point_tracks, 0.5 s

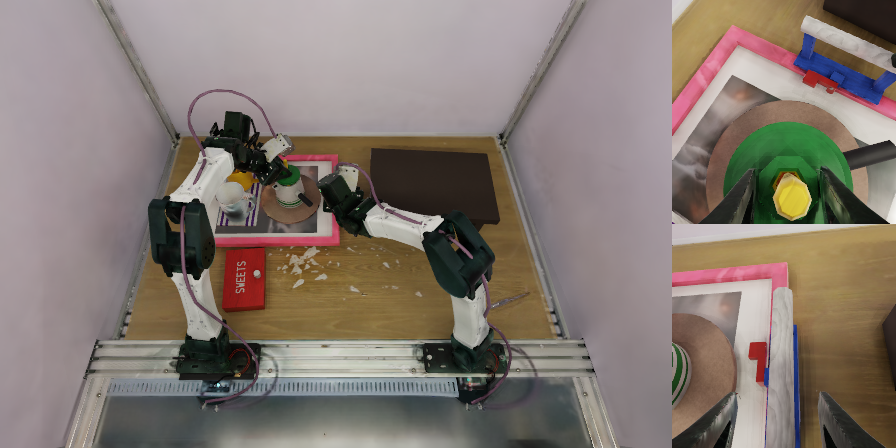R 13 -94 1024, -7 -41 91, 99 6 11, 35. L -142 -150 1008, 60 7 80, 51 74 -44, 26. Camera 950, 0 -51 -86
0: (344.6, 206.1, 0.915)
1: (330.8, 190.0, 1.021)
2: (350.2, 191.3, 1.027)
10: (250.9, 160.9, 0.912)
11: (288.5, 175.5, 0.998)
12: (281.2, 164.4, 1.018)

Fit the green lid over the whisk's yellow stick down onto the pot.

0: (344.6, 206.1, 0.915)
1: (330.7, 190.0, 1.021)
2: (350.2, 191.3, 1.027)
10: (252.4, 165.2, 0.926)
11: (287.1, 176.0, 1.018)
12: (283.9, 171.1, 1.027)
